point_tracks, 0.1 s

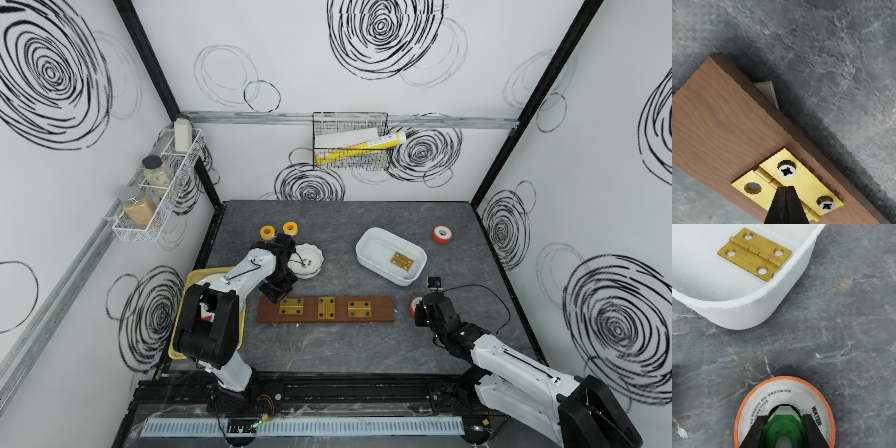R 286 256 891, -2 -13 99, 100 2 2, 21. L -172 231 886, -2 65 76, 64 -58 51, 0. Camera 900, 2 -64 -77
0: (439.1, 321.1, 0.772)
1: (418.4, 303.3, 0.890)
2: (431.0, 303.5, 0.891)
10: (277.0, 277.3, 0.795)
11: (284.5, 294.0, 0.891)
12: (279.9, 298.4, 0.881)

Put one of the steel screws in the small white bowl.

0: (439.1, 321.8, 0.771)
1: (421.5, 304.4, 0.890)
2: (427.7, 304.4, 0.891)
10: (276.9, 277.2, 0.795)
11: (287.4, 291.3, 0.898)
12: (277.1, 301.3, 0.875)
